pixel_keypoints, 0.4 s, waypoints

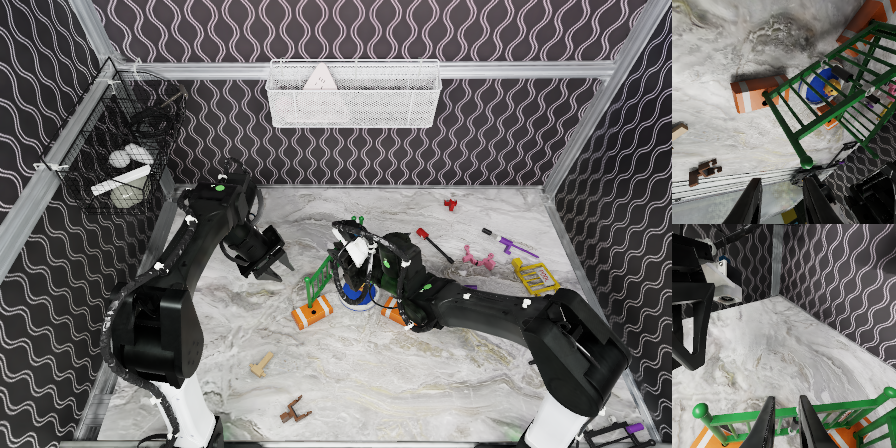R -1 55 852, -73 -32 61, 63 -66 41, 18. L -110 99 841, 51 56 65, 74 -67 0, 32. Camera 891, -1 -63 -78

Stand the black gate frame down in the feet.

R581525438531502463542489460 L411525499456560500440582500
